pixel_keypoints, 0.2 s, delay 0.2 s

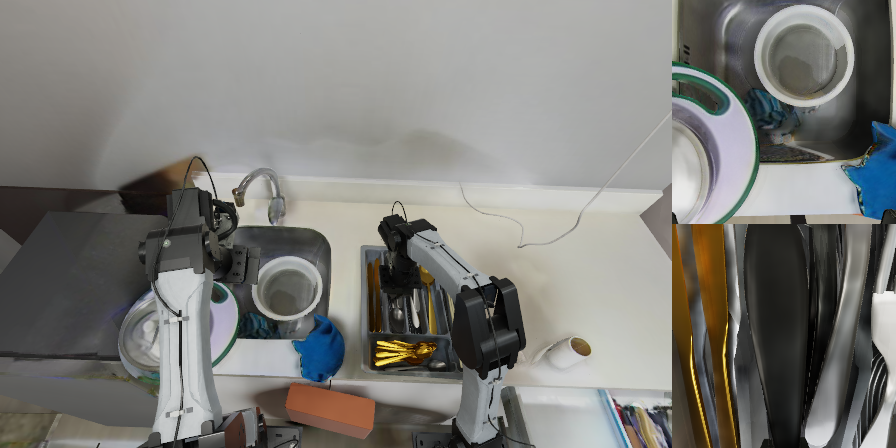R 156 189 883, -3 69 73, 100 2 3, 10. L -211 88 669, 0 23 97, 100 4 -1, 92. Camera 877, 3 -63 -78

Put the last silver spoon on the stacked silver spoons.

R565566502553605502561606501 L375554500424567500369563500
